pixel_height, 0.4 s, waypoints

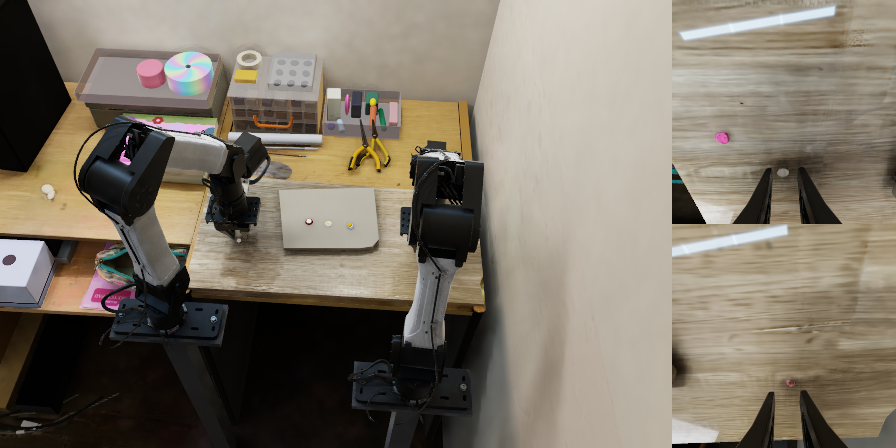R 181 1028 720, 0 100 0, 100 0 -8, 23. L -200 1037 760, 1 100 2, 100 -1 -7, 23. Camera 1056, 0 80 60, 100 0 0

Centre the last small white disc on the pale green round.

R422247029500500500501 L238238011496500501499
